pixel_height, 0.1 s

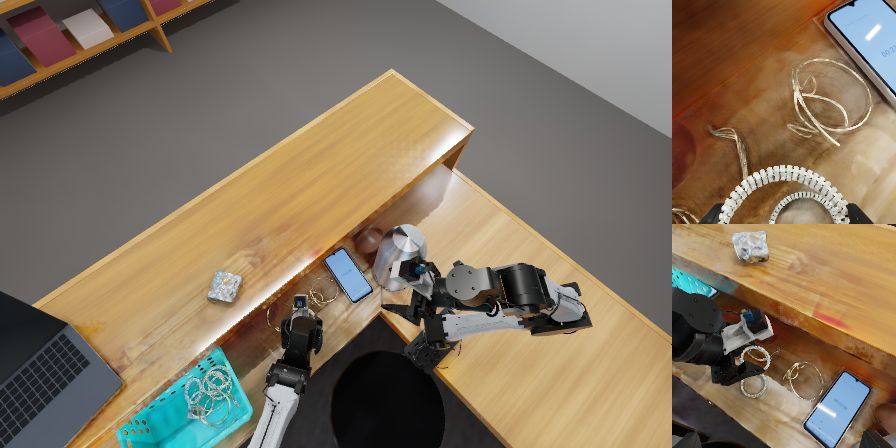R 115 706 208, -83 52 23, 27 1 96, 79. L -89 988 205, -1 72 69, 100 1 0, 60. Camera 1092, 0 89 45, 100 0 0

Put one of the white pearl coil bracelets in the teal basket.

R391288386500500500501 L293331113496506501495
